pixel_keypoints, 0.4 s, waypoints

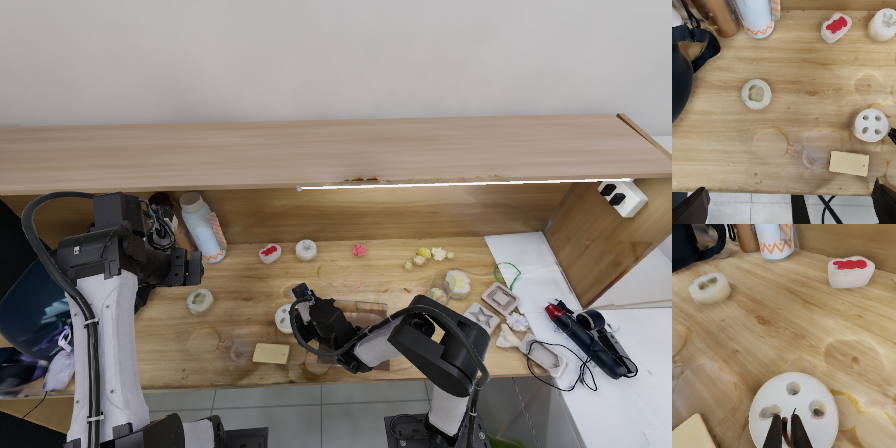R -113 236 852, -67 -15 72, 71 -42 57, 4. L -323 97 651, -4 23 97, 100 -5 6, 92. Camera 864, 0 -69 -72

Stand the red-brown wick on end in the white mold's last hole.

R490663525454639510459633505 L310562500369569500313574500
